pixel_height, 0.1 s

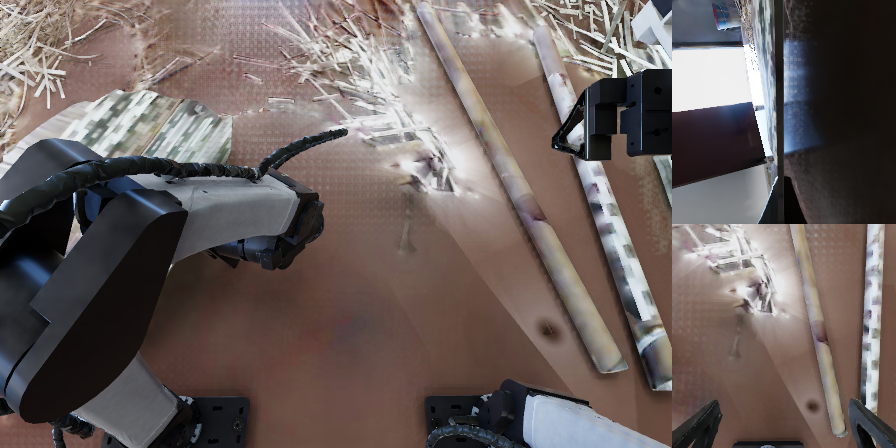R 281 258 220, 0 90 44, 100 0 1, 93. L -234 459 214, -90 31 31, 29 95 -12, 2. Camera 564, 1 90 43, 100 -1 0

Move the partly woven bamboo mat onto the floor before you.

L185224109502502501498
